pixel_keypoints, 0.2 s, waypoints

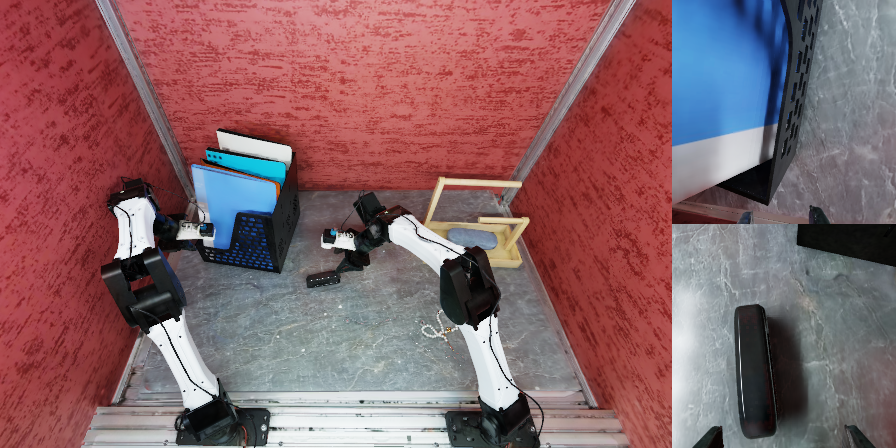R 9 105 955, -64 51 57, -8 -78 61, 61. L -407 54 931, 24 39 89, 0 92 -40, 28. Camera 895, 2 -63 -78

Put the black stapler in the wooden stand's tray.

R529533511503581506500550503 L327504500356538502359519498
